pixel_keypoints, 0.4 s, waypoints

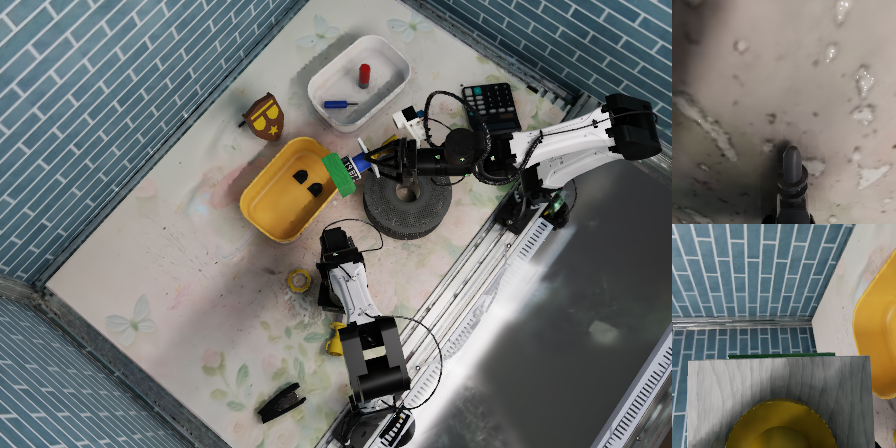R 74 -123 1260, -99 -1 15, 15 20 97, 69. L 13 187 1404, -3 45 89, 99 13 -4, 11. Camera 1417, 0 -27 -96

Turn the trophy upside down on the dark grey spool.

R587404493526389502526402471 L508596500516627499496623500
